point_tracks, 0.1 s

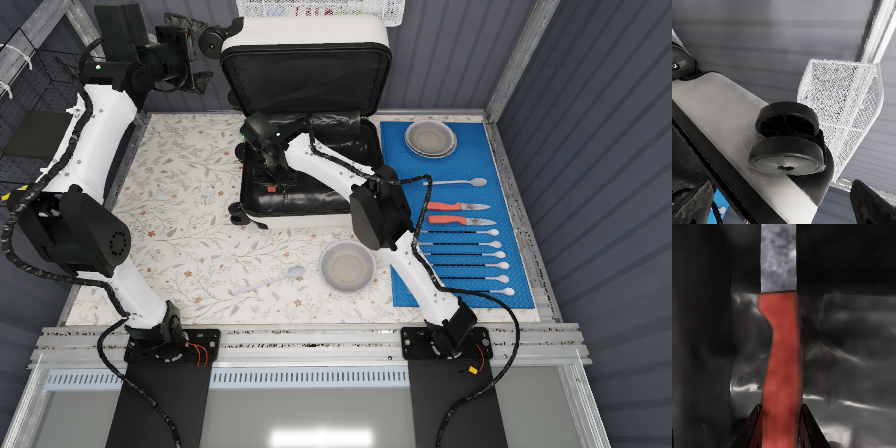R -168 -111 938, -26 20 94, 96 4 26, 25. L -271 -360 733, 40 -56 73, 11 -76 -64, 93. Camera 827, 1 -52 -86
0: (277.4, 165.7, 0.824)
1: (263.8, 181.4, 0.932)
2: (281.0, 182.6, 0.943)
10: (160.7, 63.0, 0.646)
11: (201.3, 19.2, 0.697)
12: (208.1, 77.8, 0.770)

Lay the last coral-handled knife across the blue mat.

0: (284.2, 162.9, 0.786)
1: (277.2, 176.3, 0.900)
2: (285.0, 177.5, 0.904)
10: (160.8, 63.1, 0.646)
11: (201.3, 19.1, 0.697)
12: (208.2, 77.9, 0.770)
